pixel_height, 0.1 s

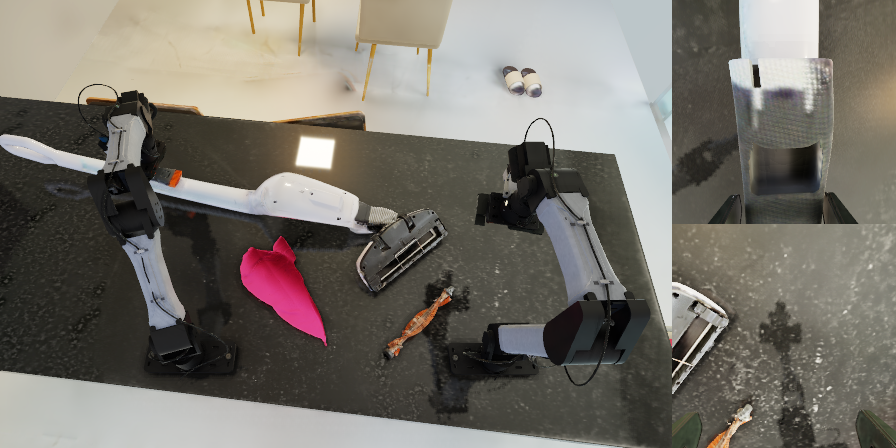R 381 786 461, 7 96 28, 98 -1 -19, 92. L -493 895 674, -26 96 10, 21 -5 98, 48. Camera 989, 1 87 50, 100 -1 0

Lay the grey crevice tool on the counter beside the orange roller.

R500221202500500500501 L149170097500500501491
